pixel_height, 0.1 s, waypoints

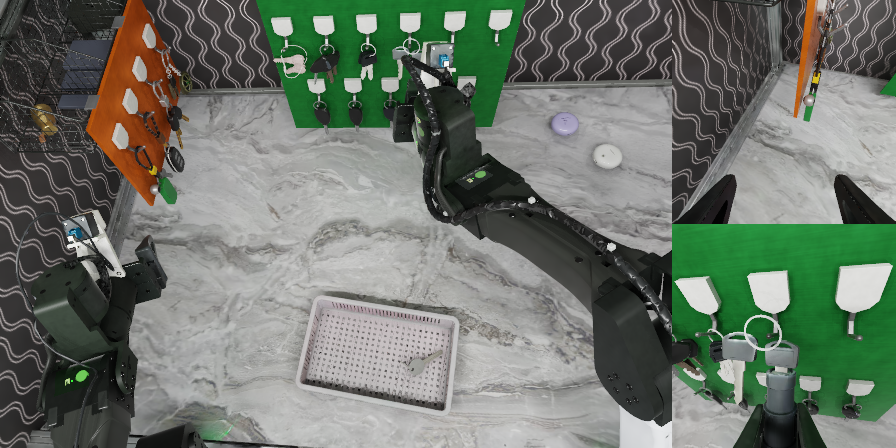R 54 616 537, -12 23 97, 99 14 9, 21. L -380 651 308, -22 44 87, 97 0 24, 68. Camera 868, -10 89 45, 99 11 0

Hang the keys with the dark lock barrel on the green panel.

R419081252504500503497 L125250217501499501499
